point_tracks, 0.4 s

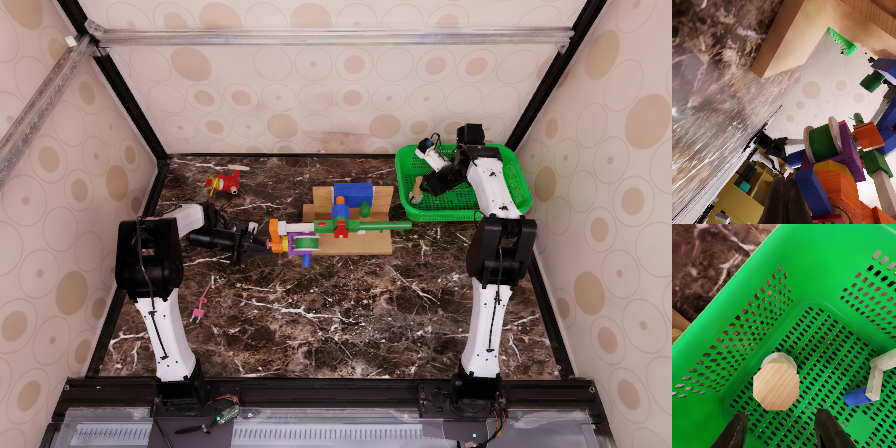R 271 -119 1028, -32 12 94, 78 -54 33, 42. L -179 65 933, 96 19 21, 26 -87 -42, 0. Camera 912, 0 -53 -85
0: (455.5, 172.6, 0.915)
1: (421.7, 188.5, 1.018)
2: (436.5, 177.8, 1.038)
10: (221.3, 240.5, 0.908)
11: (268.7, 245.3, 0.928)
12: (267.4, 251.7, 0.937)

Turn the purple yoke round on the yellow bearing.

0: (455.5, 172.7, 0.915)
1: (421.6, 188.5, 1.018)
2: (436.6, 177.7, 1.039)
10: (222.0, 235.2, 0.908)
11: (269.4, 240.6, 0.928)
12: (268.0, 247.0, 0.936)
